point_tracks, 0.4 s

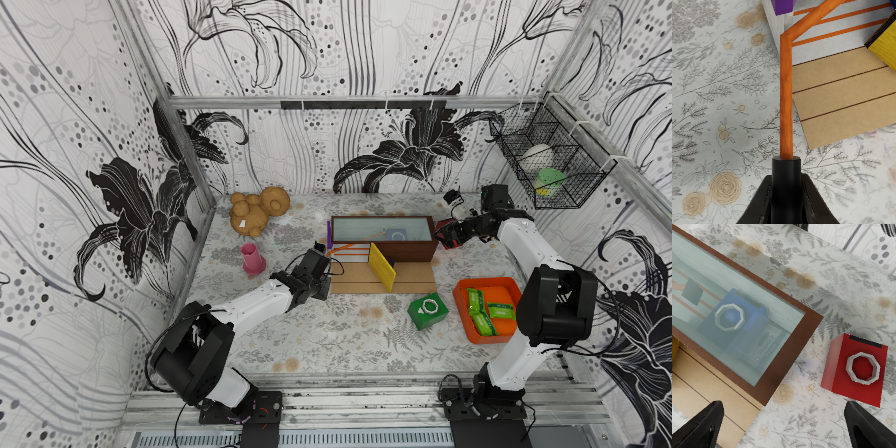R 345 16 945, -35 9 93, 83 -43 36, 88. L -53 175 916, 18 11 98, 96 20 -20, 17. Camera 908, 0 -64 -77
0: (478.0, 226.1, 0.833)
1: (435.0, 236.9, 0.925)
2: (459.5, 221.9, 0.964)
10: (307.1, 286.1, 0.799)
11: (324.0, 284.0, 0.912)
12: (312.5, 281.0, 0.920)

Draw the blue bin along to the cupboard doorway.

0: (467.9, 241.4, 0.812)
1: (422.8, 252.7, 0.893)
2: (444.1, 233.3, 0.941)
10: (307.1, 286.1, 0.799)
11: (321.3, 283.3, 0.914)
12: (315.0, 281.7, 0.918)
